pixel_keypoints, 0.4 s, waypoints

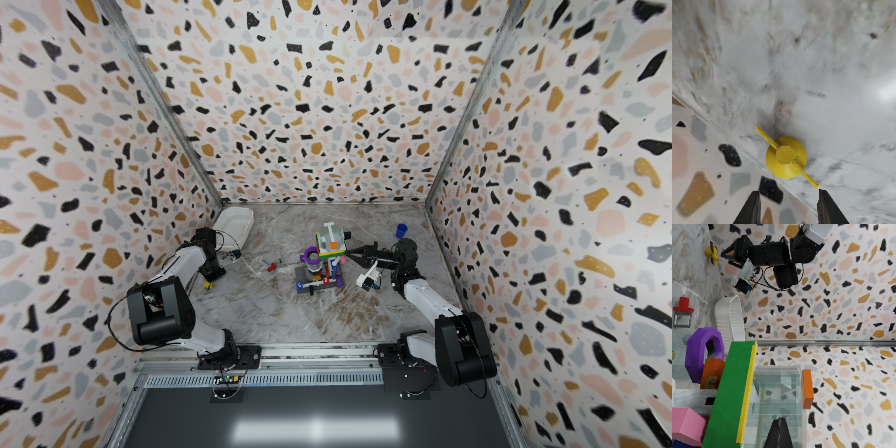R 44 100 743, -98 -15 12, 1 -65 -76, 0. L -489 202 881, -32 51 79, 66 72 -20, 35. Camera 898, 1 -64 -77

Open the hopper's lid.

R544551503509545504508540504 L373560508382581512376570508
